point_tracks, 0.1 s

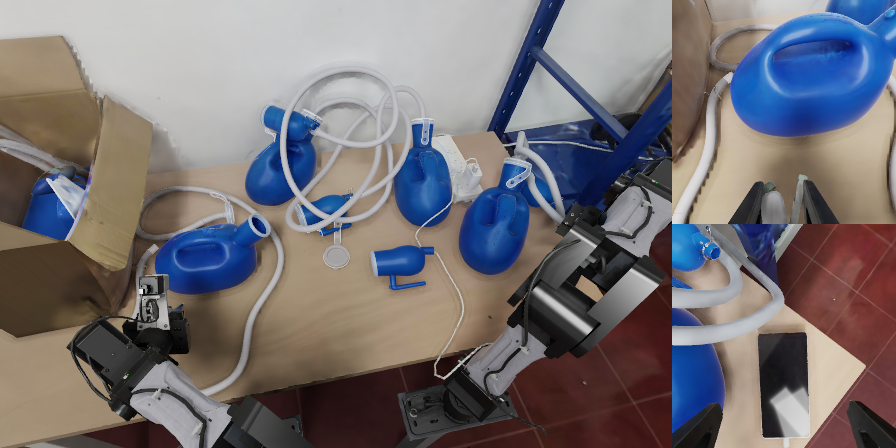R 511 42 775, 27 30 92, 74 54 -39, 92. L -311 165 735, -8 -34 94, 100 -1 8, 28. Camera 793, 0 -60 -80
0: (614.0, 227.7, 0.665)
1: (563.3, 230.0, 0.796)
2: (619.3, 261.2, 0.753)
10: (149.5, 351.9, 0.623)
11: (185.8, 310.3, 0.737)
12: (159.7, 311.1, 0.733)

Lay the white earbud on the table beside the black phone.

0: (614.1, 227.8, 0.665)
1: (563.3, 230.0, 0.796)
2: (619.3, 261.2, 0.753)
10: (188.2, 340.5, 0.598)
11: (225.1, 301.3, 0.711)
12: (201.8, 301.1, 0.712)
